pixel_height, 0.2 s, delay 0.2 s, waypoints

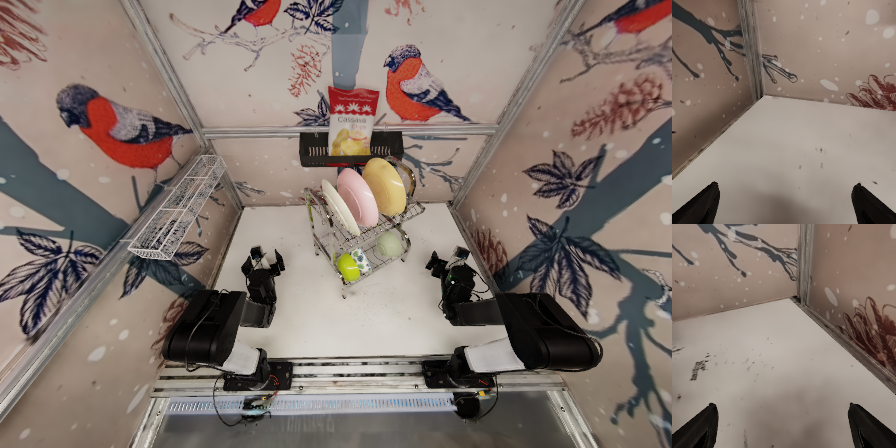R 422 695 405, 33 25 91, 93 5 -36, 90. L -285 675 409, -33 14 93, 94 3 33, 90. Camera 797, -1 77 64, 100 1 0

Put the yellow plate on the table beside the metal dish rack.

R445255123513484515500 L268256120503512480500
